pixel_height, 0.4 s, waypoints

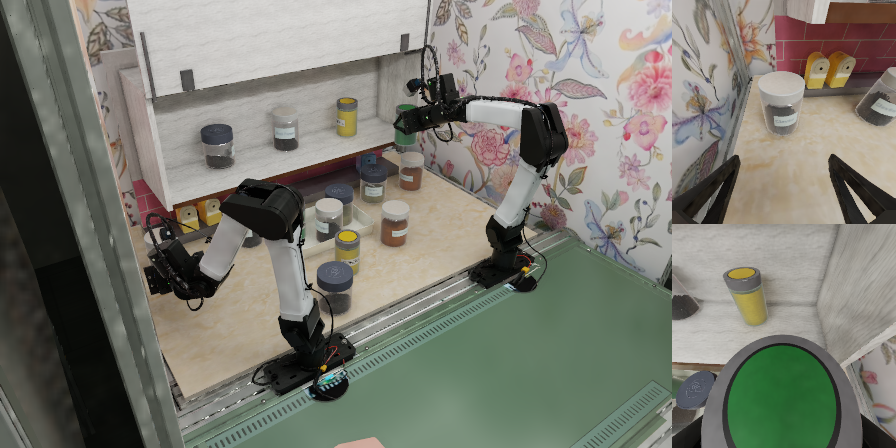R 211 586 1464, -52 46 72, 81 0 59, 68. L -392 770 994, -43 36 83, 88 -2 47, 91. Camera 866, 0 54 84, 100 0 0

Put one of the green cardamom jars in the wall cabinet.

R407117296503504503479 L171263103501501503501
